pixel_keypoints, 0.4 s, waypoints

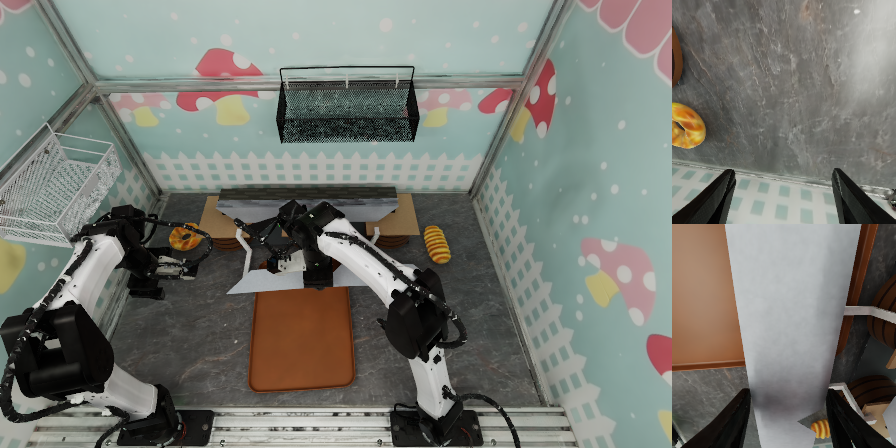R -43 126 841, -1 51 86, -7 -86 51, 59. L -443 145 863, -1 50 87, 1 87 -50, 78. Camera 894, 0 -63 -78

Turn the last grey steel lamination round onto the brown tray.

R498513499496564509499525499 L306556500324610502333560498
